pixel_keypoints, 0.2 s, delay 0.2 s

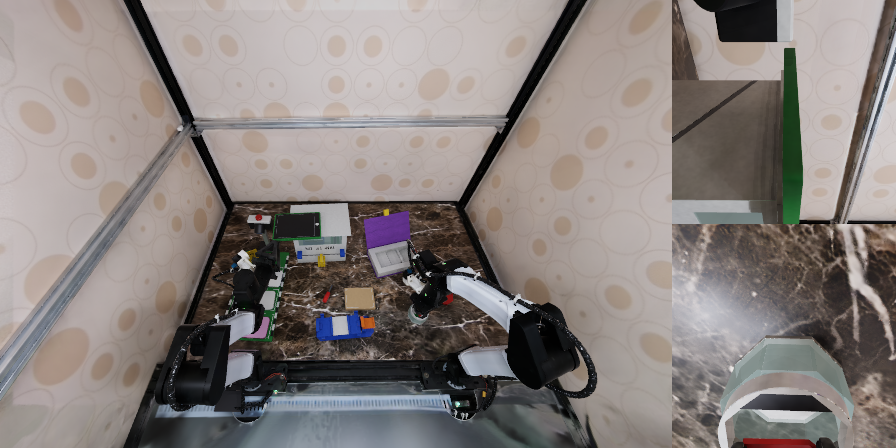R 287 286 839, -4 66 75, 89 -32 33, 31. L -206 82 839, 23 -74 63, 0 -65 -76, 46. Camera 887, 0 -64 -76

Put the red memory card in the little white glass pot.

R595601505579628508588620503 L425583500438529504441543495
